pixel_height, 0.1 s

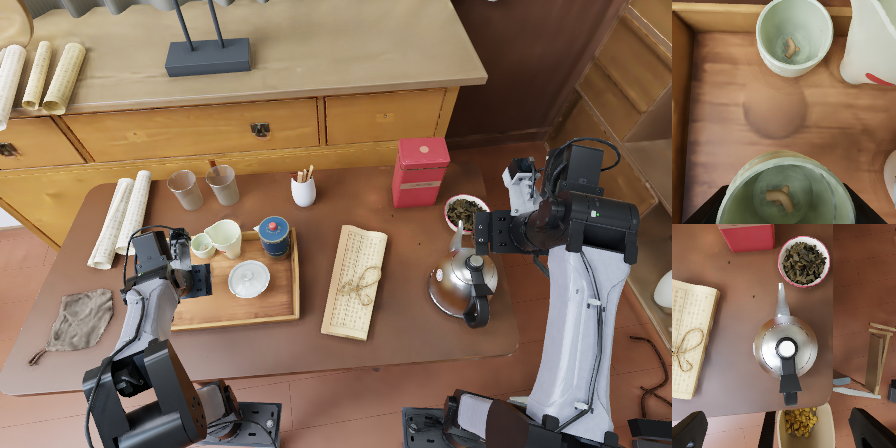R 282 566 348, 1 88 47, 100 0 -1, 92. L -334 801 376, -8 88 47, 99 1 14, 64. Camera 883, -1 83 55, 100 1 0

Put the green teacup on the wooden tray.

R503236317 L197285054499502498495
